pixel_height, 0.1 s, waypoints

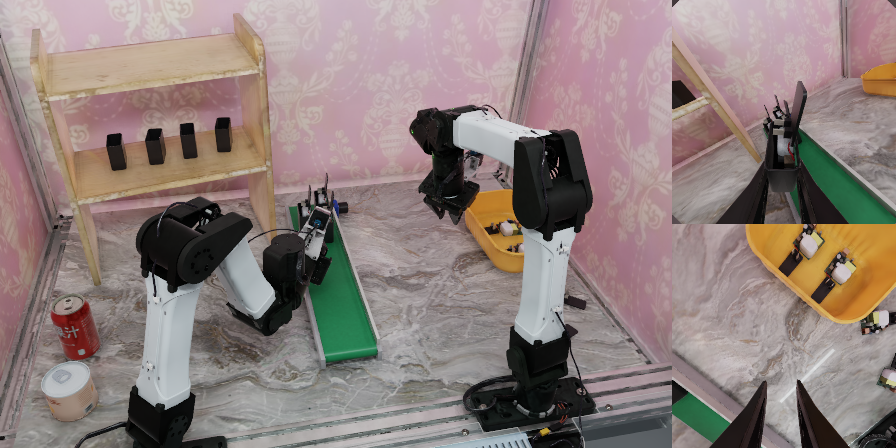R 231 701 1014, 16 95 27, 80 3 -60, 32. L -46 714 956, 20 6 98, 92 34 -21, 28. Camera 852, 0 58 81, 100 0 0

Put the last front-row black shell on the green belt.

R470216138501524493499 L306243118487475483494
